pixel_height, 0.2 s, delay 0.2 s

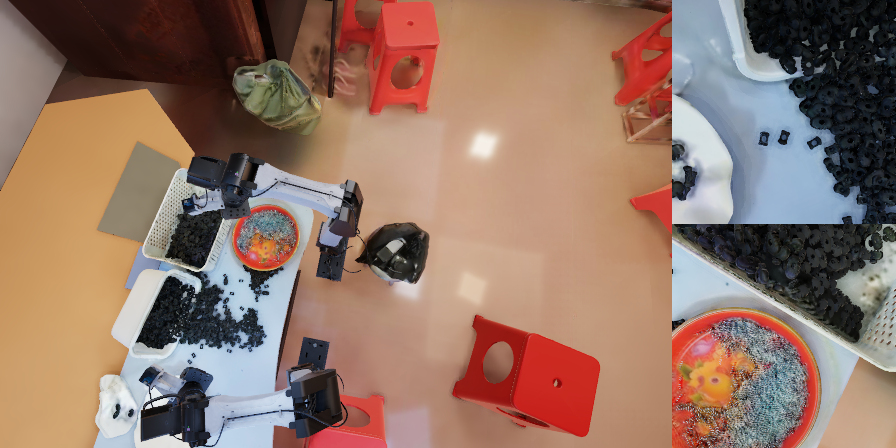R -282 858 306, -35 94 2, -26 -12 96, 33. L -386 954 -118, -48 81 34, 52 -5 85, 22. Camera 1115, 0 96 29, 100 0 0

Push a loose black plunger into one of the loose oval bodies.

R228218240508469495499 L188368101508526514499
